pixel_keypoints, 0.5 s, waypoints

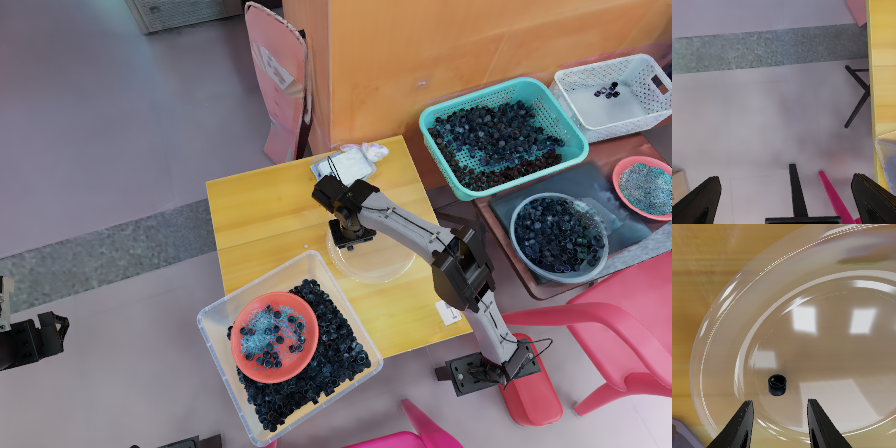R 39 40 1009, 1 35 94, 96 -25 9, 40. L -515 183 675, -12 -5 99, 97 -23 10, 92. Camera 966, 0 -39 -92

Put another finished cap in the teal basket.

R517512531503539527527530527 L150700500
